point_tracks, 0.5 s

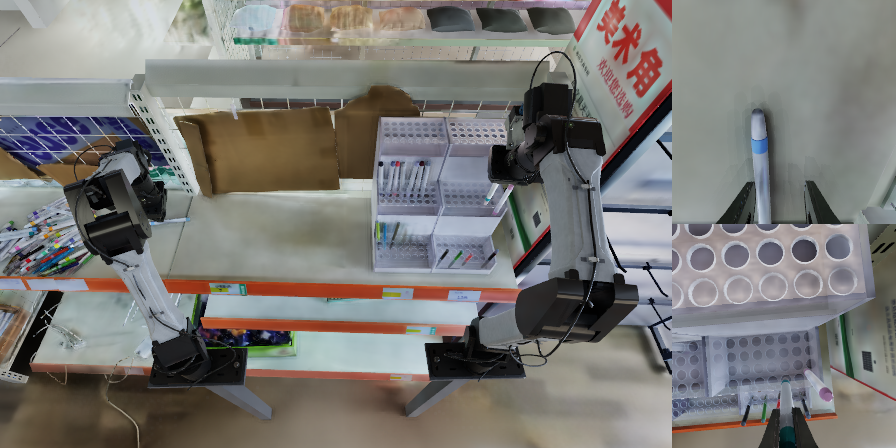R 344 -103 776, 7 9 99, 99 9 -7, 9. L -493 -28 1047, -10 45 89, -14 -89 43, 34. Camera 888, -1 -54 -84
0: (527.2, 159.1, 0.657)
1: (494.5, 173.8, 0.777)
2: (508.9, 174.9, 0.775)
10: (145.1, 191.5, 0.940)
11: (160.8, 205.5, 1.059)
12: (159.5, 222.5, 1.035)

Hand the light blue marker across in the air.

0: (522.6, 166.8, 0.674)
1: (493.5, 180.2, 0.794)
2: (503.2, 180.9, 0.792)
10: (147.8, 196.7, 0.949)
11: (163.8, 211.5, 1.067)
12: (162.2, 228.4, 1.041)
